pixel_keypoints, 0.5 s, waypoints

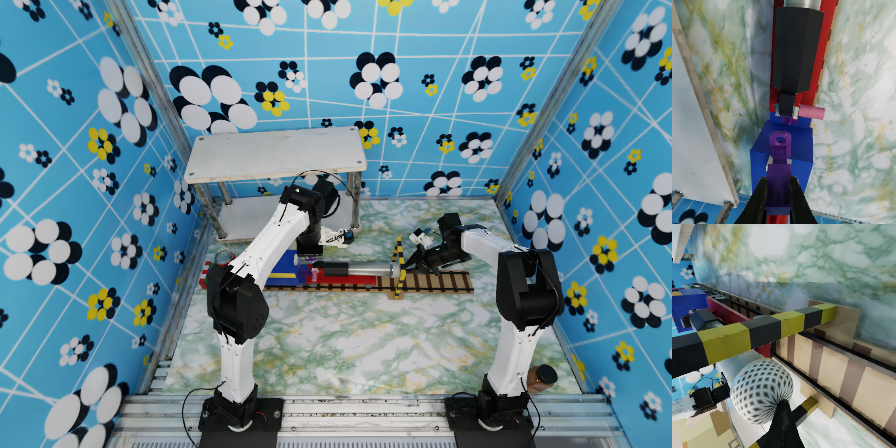R 211 139 942, -76 41 51, 65 49 58, 0. L -74 75 855, -7 49 87, 8 87 -49, 17. Camera 894, -1 -64 -77

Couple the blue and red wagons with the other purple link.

R603547500565564497570570503 L469513545469551538469541531
